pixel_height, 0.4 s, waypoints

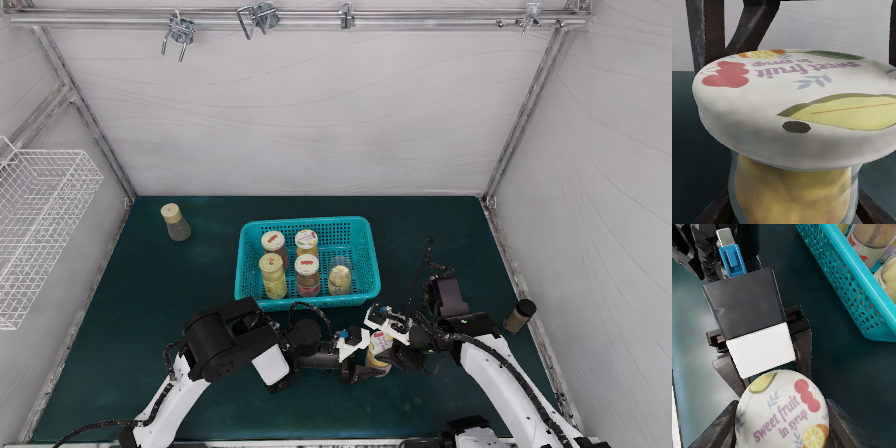R 108 769 326, -63 75 21, 33 1 95, 58. L 103 843 326, 99 12 0, 1 -4 -100, 61. Camera 895, 1 76 65, 100 -1 0

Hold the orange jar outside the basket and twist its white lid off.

R383349128496449503480 L378362045500521502482
